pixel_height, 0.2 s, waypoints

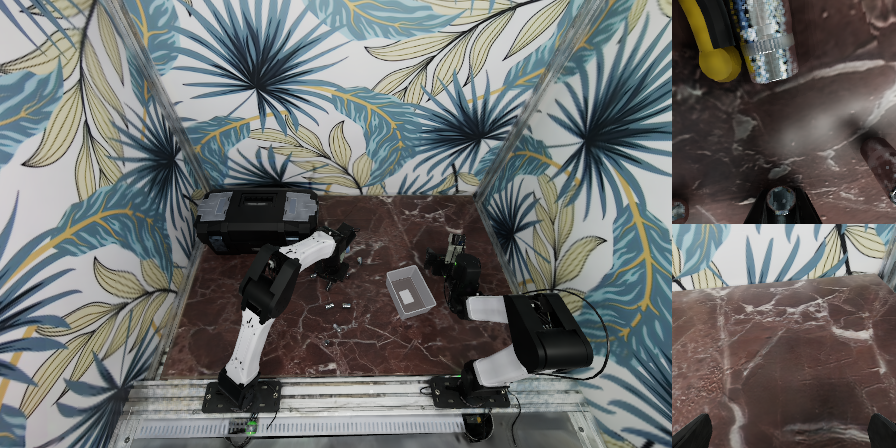R 363 794 492, 5 38 93, 100 5 -8, 91. L -8 883 432, 2 100 -1, 92 -2 -38, 15. Camera 896, 1 79 61, 100 -1 0

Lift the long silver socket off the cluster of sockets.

L331280013500500501492
